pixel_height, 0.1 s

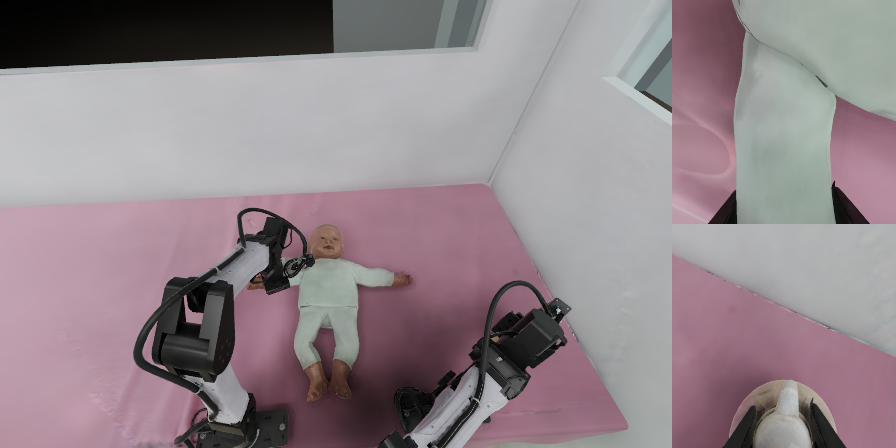R 436 674 253, 70 51 50, 58 0 -81, 32. L -188 758 427, -8 97 22, 36 24 -90, 54. Camera 828, -1 76 64, 100 2 0

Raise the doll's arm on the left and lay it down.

R529326151499498502468 L275275093499500540459
